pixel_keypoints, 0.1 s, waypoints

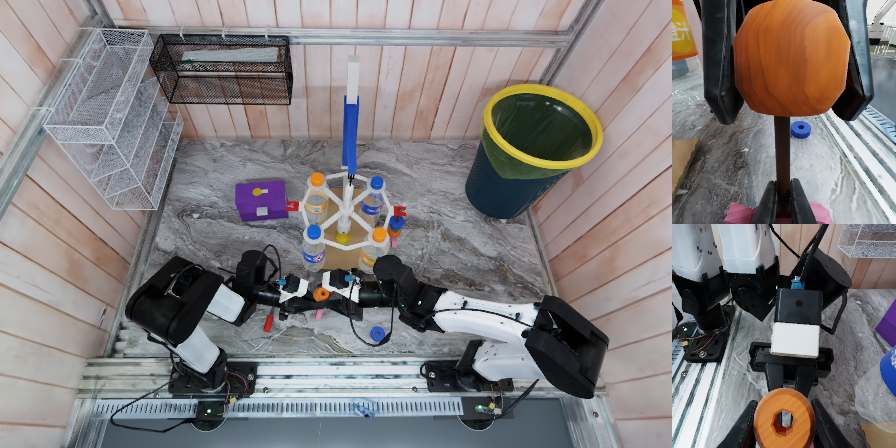R -31 160 823, -94 8 33, 8 -88 47, 33. L -41 193 889, 98 21 5, -16 85 -50, 8. Camera 947, 1 -50 -86

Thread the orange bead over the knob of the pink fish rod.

R540610519490619538491607519 L435605499482626501484614497
